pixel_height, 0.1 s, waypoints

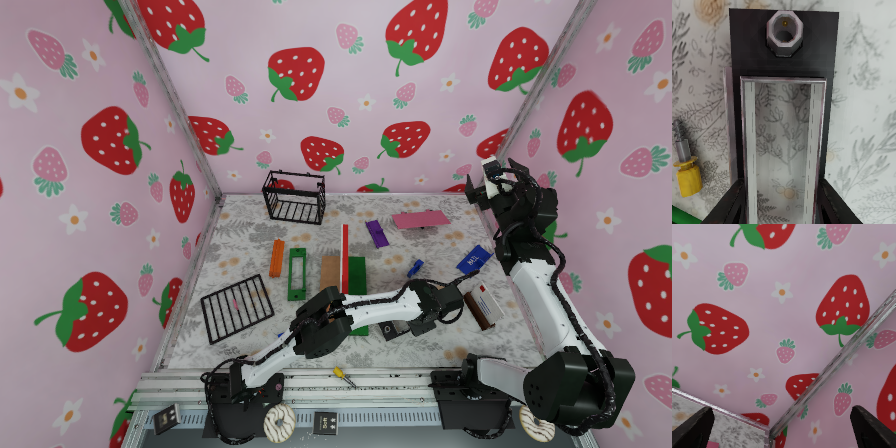R 393 456 540, -2 -10 100, 82 -57 -4, 92. L 239 825 294, 15 96 23, 37 16 -91, 47. Camera 878, 0 78 62, 100 0 0

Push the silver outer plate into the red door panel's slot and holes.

R489171423499500501500 L417315075503500496454
